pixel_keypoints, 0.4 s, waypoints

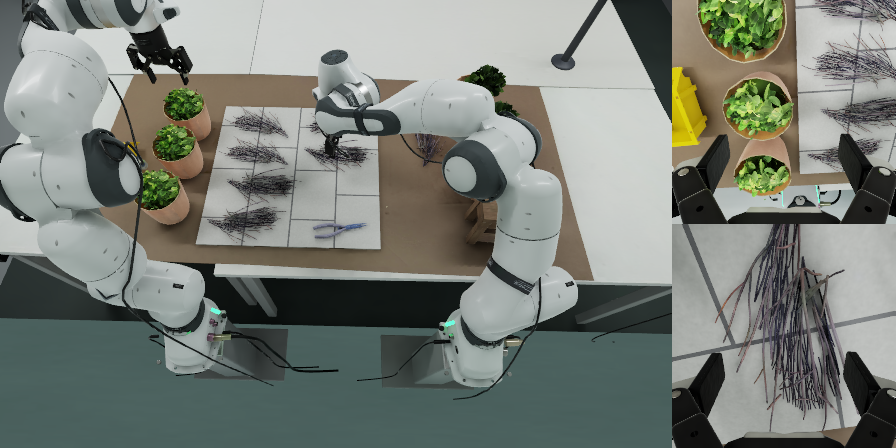R -1 -252 1219, 0 48 88, 27 -84 47, 86. L -450 -385 1012, 1 50 86, 100 8 -5, 87. Camera 1036, 0 -45 -89

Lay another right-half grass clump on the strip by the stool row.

R499348511495404514503367511 L317229500356292500316288500
